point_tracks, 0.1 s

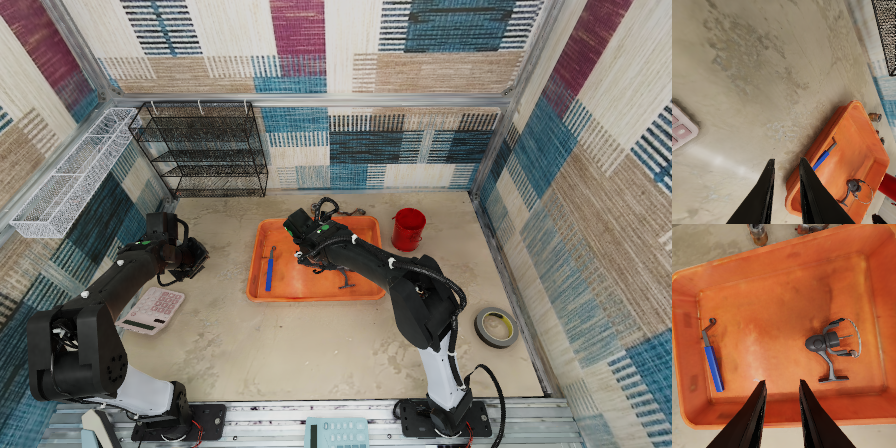R -46 96 895, -3 21 98, 99 16 -1, 36. L -374 105 892, 12 16 98, 66 -75 4, 27. Camera 869, -1 -63 -78
0: (318.4, 253.0, 0.778)
1: (309.9, 256.3, 0.895)
2: (329.3, 259.6, 0.895)
10: (177.4, 259.3, 0.774)
11: (208.9, 255.0, 0.893)
12: (197.6, 267.6, 0.891)

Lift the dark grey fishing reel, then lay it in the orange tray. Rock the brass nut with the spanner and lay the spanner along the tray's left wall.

0: (321.7, 251.5, 0.765)
1: (312.3, 254.7, 0.882)
2: (332.0, 258.1, 0.882)
10: (177.4, 259.3, 0.774)
11: (209.0, 254.9, 0.893)
12: (197.6, 267.6, 0.891)
